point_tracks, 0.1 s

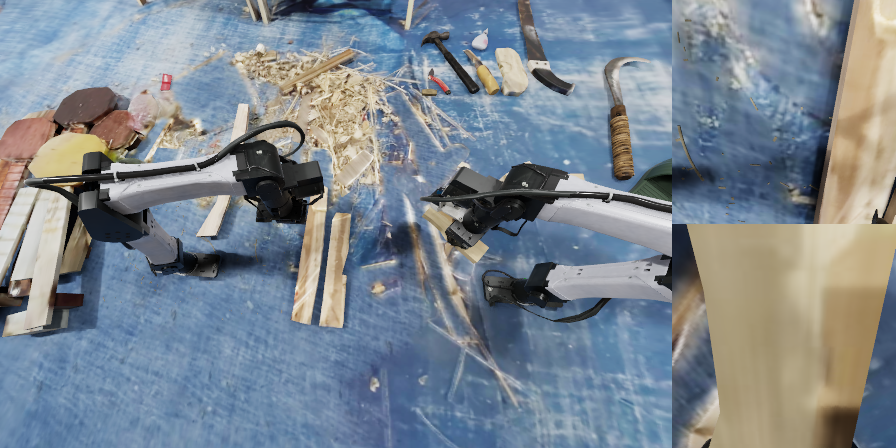R 321 28 619, 5 34 94, 73 -65 20, 52. L -135 -14 624, -5 31 95, 100 4 4, 71. Camera 716, -4 -33 -94
0: (482.2, 217.9, 0.506)
1: (449.4, 243.8, 0.612)
2: (466.5, 225.7, 0.626)
10: (277.0, 200.6, 0.510)
11: (302.6, 219.6, 0.626)
12: (268.0, 218.1, 0.622)

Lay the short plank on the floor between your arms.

0: (479.2, 227.9, 0.498)
1: (450.5, 245.3, 0.609)
2: (459.5, 238.7, 0.613)
10: (264.0, 187.4, 0.503)
11: (293.2, 209.6, 0.617)
12: (258.6, 206.6, 0.617)
